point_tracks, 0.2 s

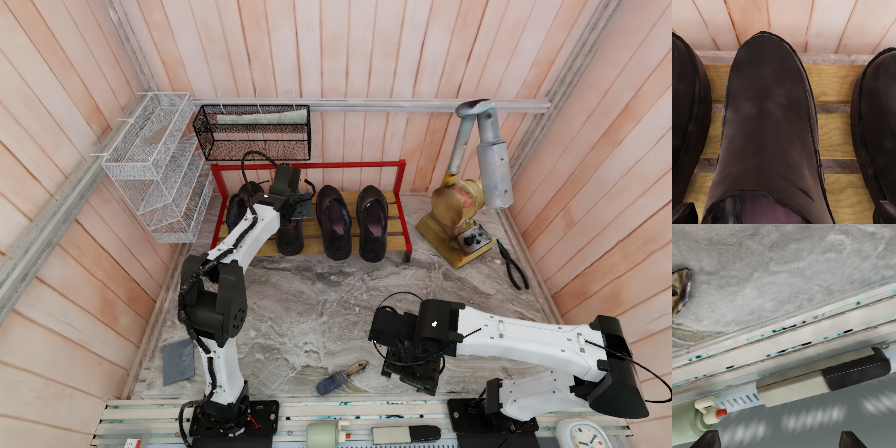R 147 340 679, -8 75 66, 93 29 -22, 61. L -139 -57 928, -6 -10 99, 100 -4 5, 91. Camera 871, 1 -64 -77
0: (417.6, 354.6, 0.601)
1: (385.9, 373.8, 0.688)
2: (422.6, 388.7, 0.670)
10: (284.8, 206.7, 0.809)
11: (307.9, 204.0, 0.931)
12: (270.2, 205.5, 0.925)

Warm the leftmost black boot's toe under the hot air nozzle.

0: (417.7, 354.6, 0.601)
1: (386.2, 373.9, 0.688)
2: (422.5, 388.6, 0.670)
10: (283.8, 211.4, 0.795)
11: (307.7, 210.7, 0.918)
12: (269.2, 211.7, 0.912)
